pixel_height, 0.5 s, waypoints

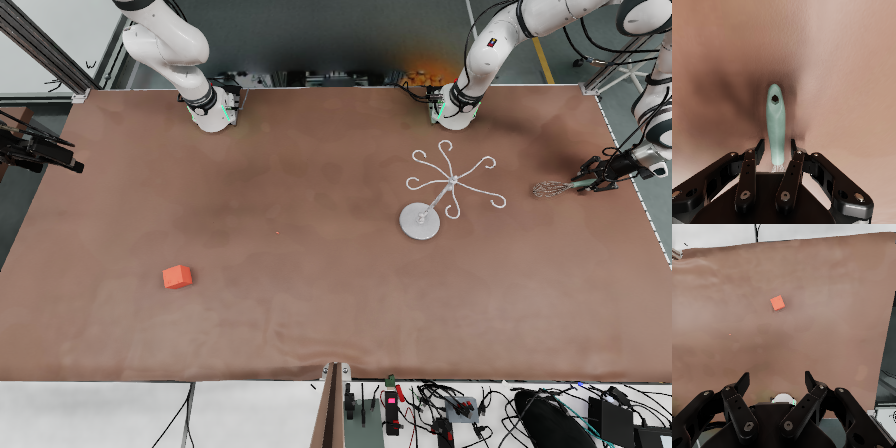R -586 470 294, 3 99 10, -100 3 4, 90. L 934 919 489, -36 93 -7, 19 0 -98, 47. Camera 933, -1 94 34, 100 1 0

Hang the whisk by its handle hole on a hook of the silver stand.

L578184014500500500459
